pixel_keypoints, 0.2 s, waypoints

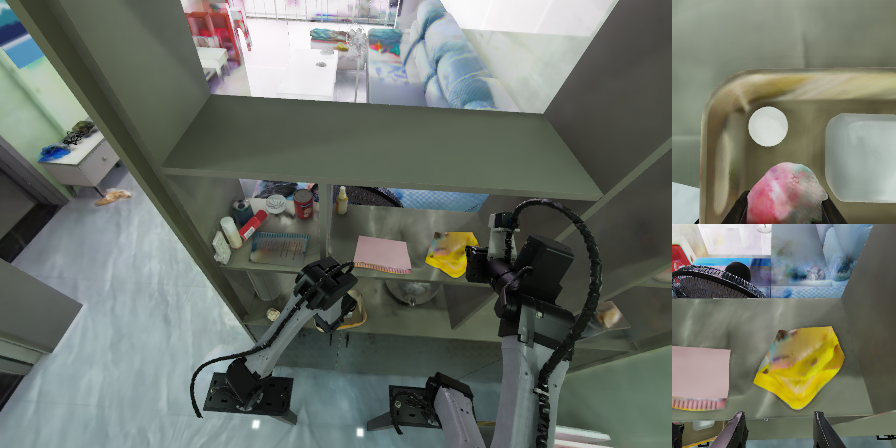R 319 60 616, 8 -33 94, 100 7 -5, 40. L -34 338 1060, -11 16 98, 99 -11 13, 39. Camera 1127, 3 -62 -79

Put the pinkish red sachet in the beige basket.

R668581500 L494640501496630500487632502
